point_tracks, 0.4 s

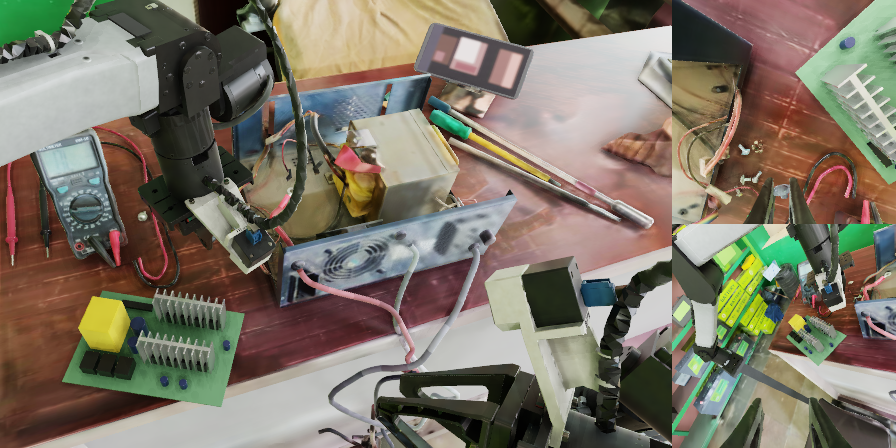R 46 115 342, -86 -20 47, 50 -16 85, 34. L -142 14 603, 0 65 76, -75 50 -43, 13. Camera 573, 12 -59 -80
0: (610.5, 480.6, 0.286)
1: (388.8, 420.6, 0.319)
2: (421.4, 383.6, 0.365)
10: (189.1, 157.7, 0.512)
11: (199.1, 243.8, 0.596)
12: (223.6, 229.0, 0.610)

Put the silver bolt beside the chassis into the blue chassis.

0: (610.3, 480.5, 0.286)
1: (388.7, 420.4, 0.319)
2: (421.6, 383.3, 0.366)
10: (183.3, 122.1, 0.533)
11: (228.8, 213.5, 0.607)
12: (239.8, 195.3, 0.624)
